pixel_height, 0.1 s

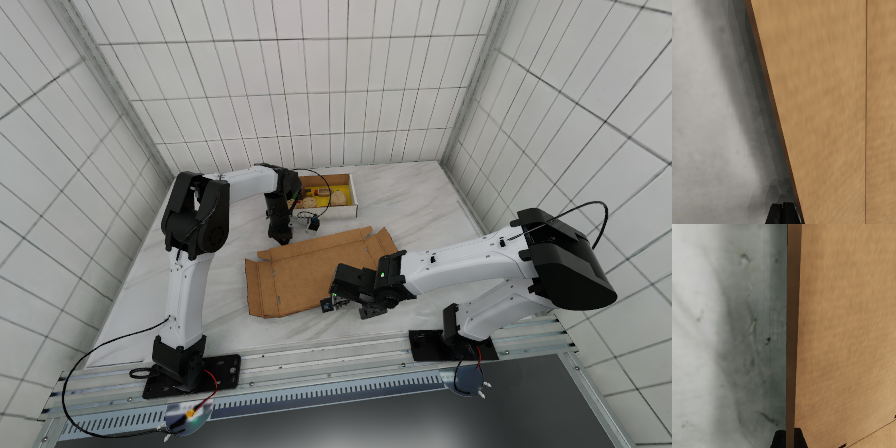R 68 644 316, -10 89 44, -25 -45 86, 2. L -162 657 495, 1 99 -15, 8 -15 -99, 0. Camera 675, 0 75 66, 100 0 0

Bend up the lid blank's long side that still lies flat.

R361294032502501502498 L285249024498498502500
